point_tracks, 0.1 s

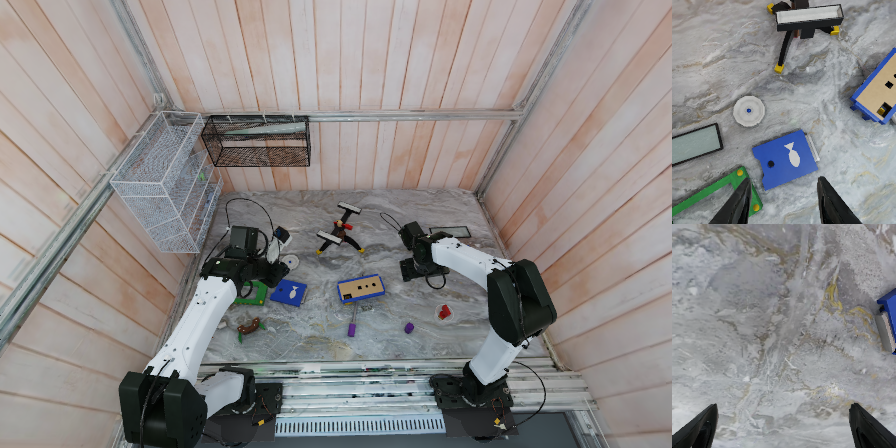R 289 160 929, 26 40 88, 96 -23 -18, 91. L -160 123 806, 35 11 93, 83 43 -36, 47. Camera 880, 0 -63 -78
0: (423.9, 262.5, 0.824)
1: (406.6, 275.8, 0.939)
2: (440.7, 269.2, 0.919)
10: (254.2, 268.5, 0.694)
11: (289.0, 272.6, 0.794)
12: (271.3, 261.3, 0.818)

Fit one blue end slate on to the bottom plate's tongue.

0: (432.4, 258.8, 0.822)
1: (415.6, 264.6, 0.949)
2: (451.5, 266.7, 0.909)
10: (254.2, 268.5, 0.694)
11: (289.0, 272.5, 0.794)
12: (271.3, 261.2, 0.818)
